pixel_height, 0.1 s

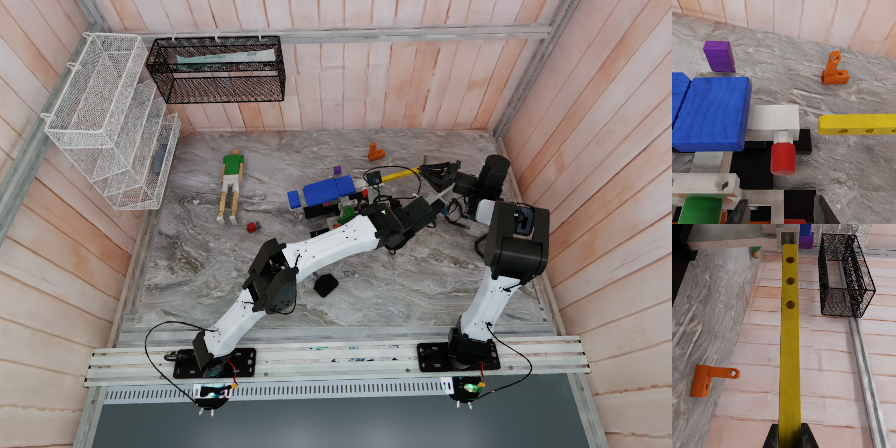R 231 797 614, -89 6 46, -7 -100 0, 12. L 82 790 510, -20 51 84, 96 -6 27, 35. Camera 966, -1 87 49, 100 1 0

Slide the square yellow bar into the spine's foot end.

R422168177504503499488 L368198168500500500499
